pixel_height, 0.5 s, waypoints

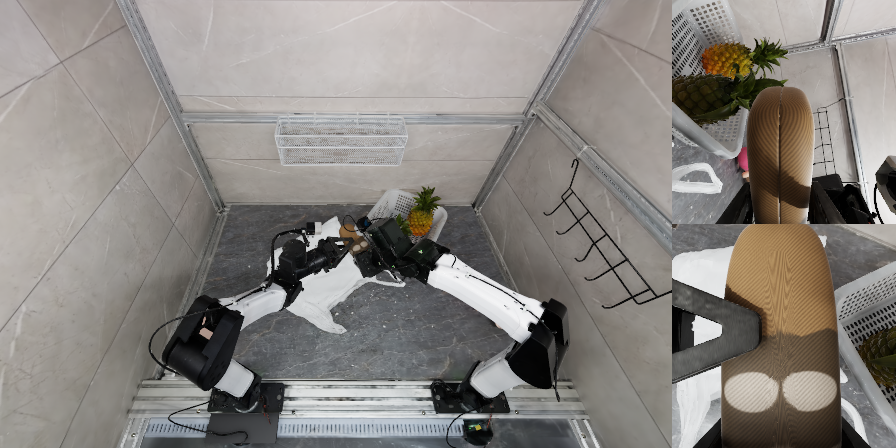R 89 668 439, -36 77 53, 85 3 53, 59. L 40 654 474, 84 6 53, 15 -98 -12, 34. Camera 897, 0 76 65, 100 -1 0

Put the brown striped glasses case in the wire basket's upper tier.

R365258229500500500527 L348244246502499499466
